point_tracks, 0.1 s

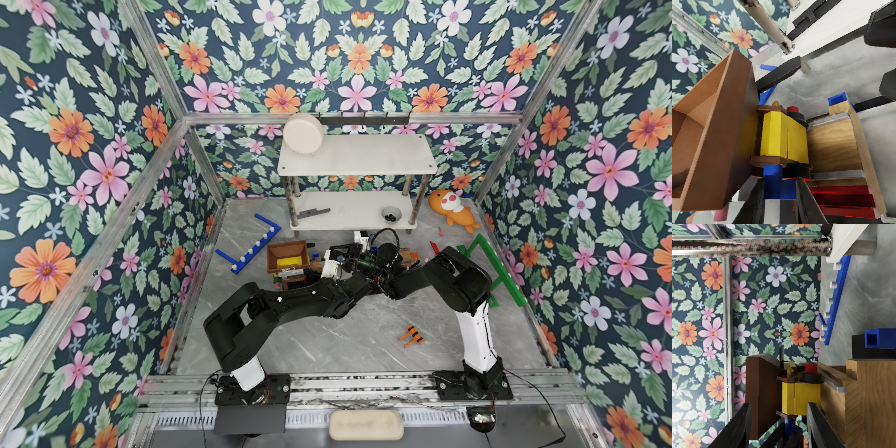R -8 95 905, -94 -27 21, 0 63 78, 39. L -78 154 866, -48 -35 81, 76 30 58, 23. Camera 908, 0 -63 -78
0: (368.7, 263.7, 0.879)
1: (333.7, 247.7, 0.882)
2: (333.7, 257.5, 0.928)
10: (328.4, 293.9, 0.769)
11: (316.6, 274.1, 0.878)
12: (305.6, 271.5, 0.854)

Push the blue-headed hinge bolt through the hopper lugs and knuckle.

0: (368.7, 263.7, 0.879)
1: (333.7, 247.6, 0.881)
2: (333.7, 257.5, 0.928)
10: (331.8, 294.5, 0.779)
11: (314.1, 273.9, 0.877)
12: (308.2, 271.3, 0.858)
